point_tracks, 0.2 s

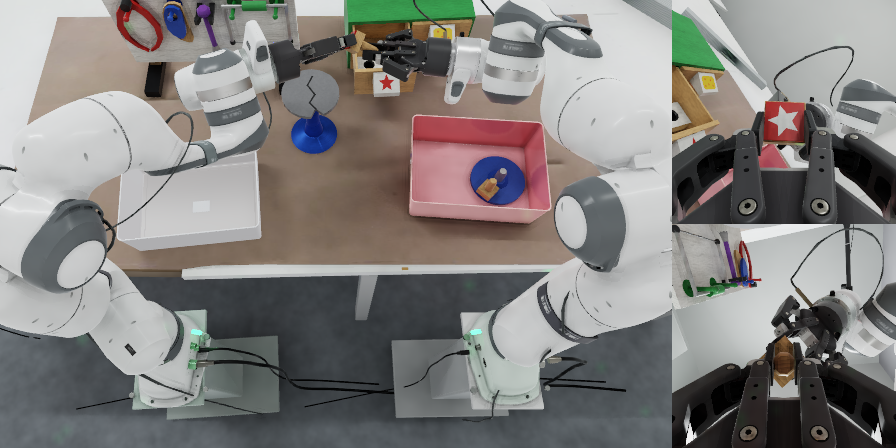R 68 -355 996, -99 -11 6, -12 85 -52, 20. L 23 -368 979, 92 -34 17, 26 21 -94, 38. Camera 1110, -1 -38 -92
0: (427.6, 56.5, 0.989)
1: (369.9, 45.0, 1.006)
2: (368.2, 57.7, 0.986)
10: (291.8, 58.9, 0.958)
11: (351.7, 40.0, 0.952)
12: (343.7, 44.0, 1.006)

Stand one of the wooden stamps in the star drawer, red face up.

0: (427.6, 56.5, 0.989)
1: (369.4, 48.1, 1.001)
2: (368.6, 54.5, 0.991)
10: (291.5, 59.4, 0.961)
11: (348.5, 42.1, 0.973)
12: (345.6, 43.5, 0.992)
